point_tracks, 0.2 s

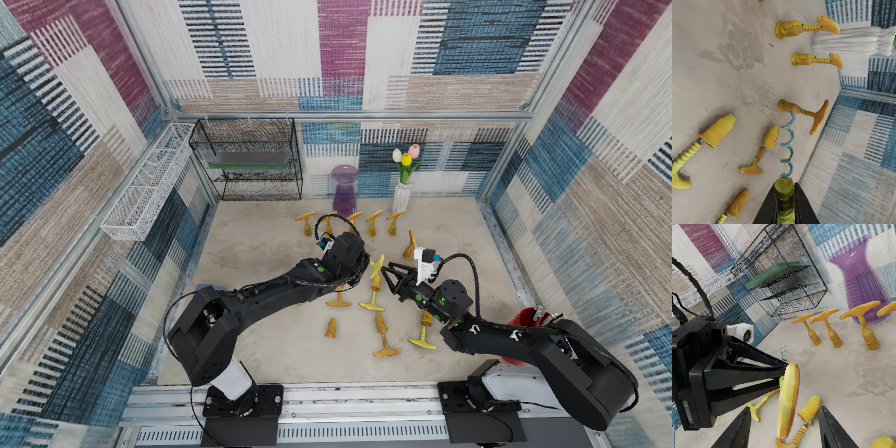R 146 122 786, -70 -53 47, 61 -11 79, 43. L 85 102 823, 52 -8 85, 41 -85 -32, 10. Camera 883, -1 -63 -78
0: (425.4, 296.2, 0.730)
1: (383.1, 270.7, 0.761)
2: (393.6, 265.4, 0.811)
10: (345.1, 267.8, 0.720)
11: (367.6, 254.9, 0.818)
12: (363.0, 263.3, 0.827)

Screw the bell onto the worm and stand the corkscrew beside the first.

10: (346.4, 264.3, 0.715)
11: (369.2, 251.0, 0.810)
12: (366.4, 256.7, 0.818)
